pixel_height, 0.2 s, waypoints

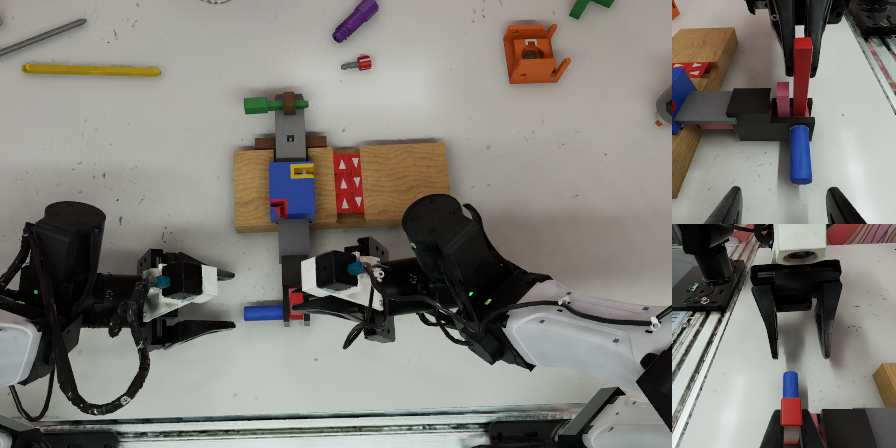R -3 772 162, -91 40 -5, -5 1 100, 10. L -95 809 167, 90 42 8, 8 2 -100, 50. Camera 854, 4 95 31, 100 -4 0

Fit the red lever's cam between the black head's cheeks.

R305300082500500500490 L213306066495504502540
